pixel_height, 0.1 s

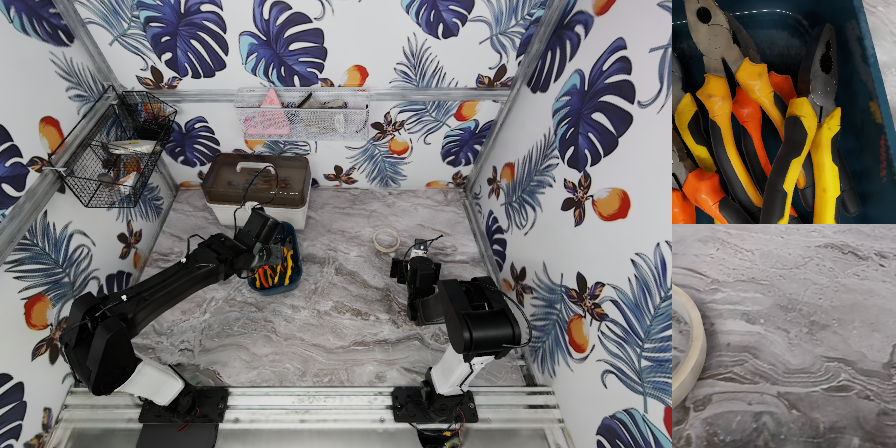R 242 834 508, 14 45 88, 99 -3 -14, 93. L -184 722 470, 4 80 60, 100 -8 5, 52. Camera 882, 0 79 62, 100 0 0

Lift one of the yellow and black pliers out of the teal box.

L272251164496500498499
